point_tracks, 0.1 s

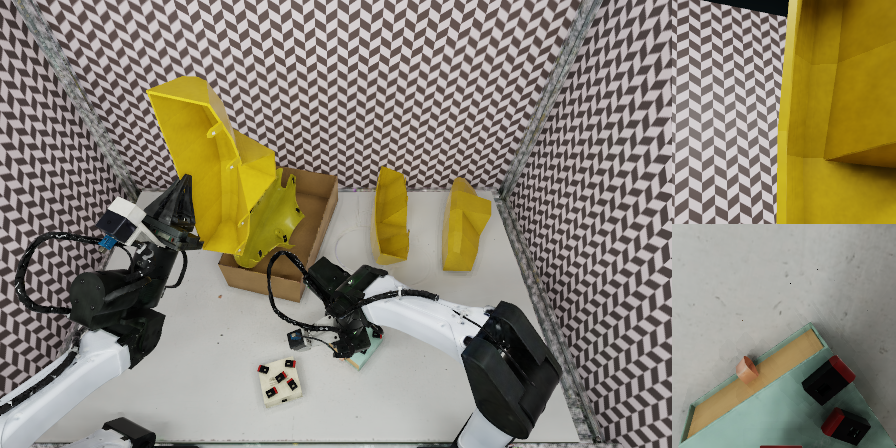R 13 241 815, -10 55 83, -27 -81 51, 13. L -225 -62 575, 38 -92 -6, 90 39 -21, 3. Camera 870, 0 -64 -77
0: (349.9, 318.8, 0.716)
1: (344.5, 346.6, 0.807)
2: (340.1, 331.4, 0.824)
10: (155.4, 256.5, 0.582)
11: (190.3, 185.0, 0.572)
12: (177.7, 179.4, 0.577)

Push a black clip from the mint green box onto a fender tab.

0: (350.5, 319.5, 0.669)
1: (334.8, 333.7, 0.773)
2: (331.6, 323.9, 0.779)
10: (155.4, 256.5, 0.582)
11: (189.5, 184.6, 0.572)
12: (178.5, 179.7, 0.577)
